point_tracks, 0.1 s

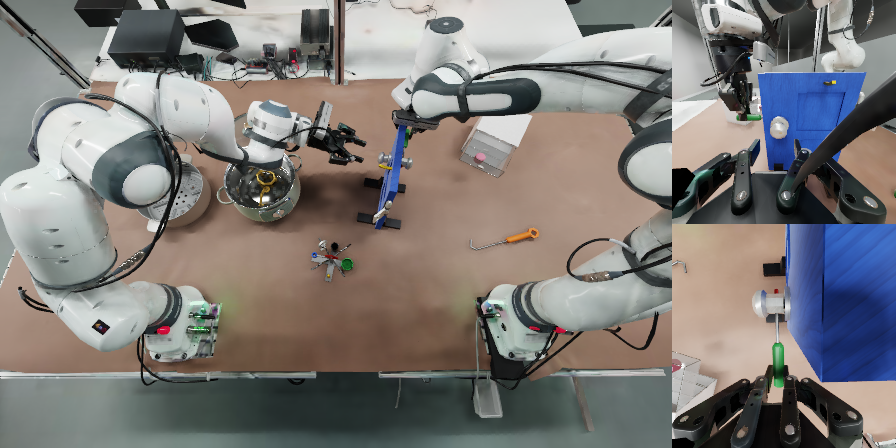R 236 -300 896, 1 35 94, -98 -18 8, 17. L 82 -229 863, 94 28 18, -20 92 -34, 56. Camera 935, -1 -35 -94
0: (416.6, 106.3, 0.784)
1: (412.5, 134.7, 0.894)
2: (401.3, 132.9, 0.897)
10: (326.0, 139.9, 0.841)
11: (359.6, 162.3, 0.850)
12: (363.6, 142.7, 0.876)

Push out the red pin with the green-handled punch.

0: (416.5, 108.5, 0.781)
1: (409.9, 136.3, 0.892)
2: (403.8, 135.3, 0.894)
10: (326.0, 139.9, 0.841)
11: (359.5, 162.4, 0.850)
12: (363.6, 142.7, 0.876)
